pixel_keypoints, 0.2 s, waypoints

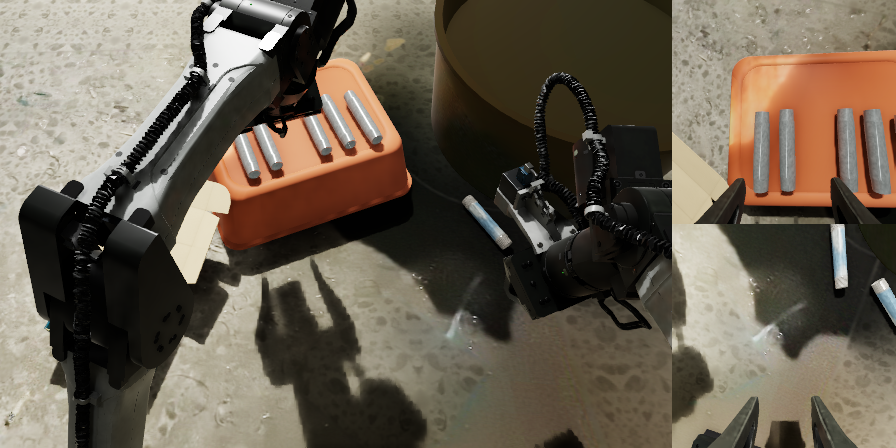R 218 67 607, -11 26 96, 92 -34 20, 38. L -91 -153 695, -24 -1 97, 93 -29 22, 60. Camera 720, 1 -51 -86

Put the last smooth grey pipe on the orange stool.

R750559498667603498714573499 L441286470460308476397334475
